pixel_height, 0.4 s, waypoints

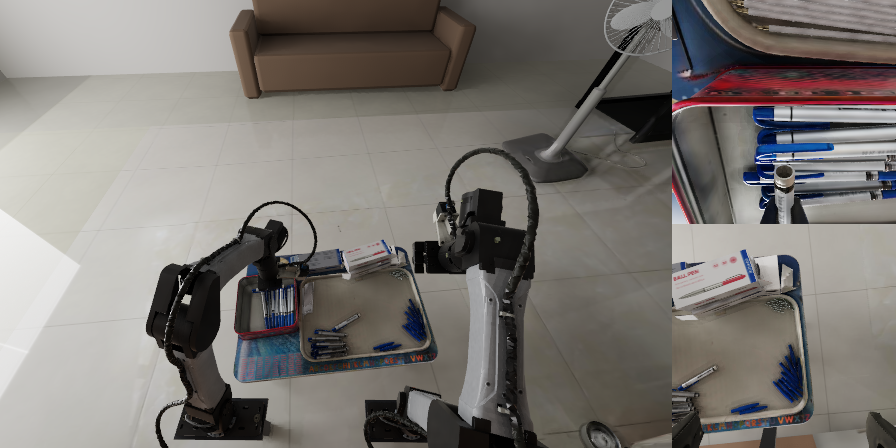R 230 512 325, 0 88 48, 100 0 0, 93. L -191 765 387, -1 100 -1, 16 -1 -99, 8. Camera 824, 0 76 64, 100 -1 0

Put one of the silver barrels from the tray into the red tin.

R436260312 L275289046501500500498
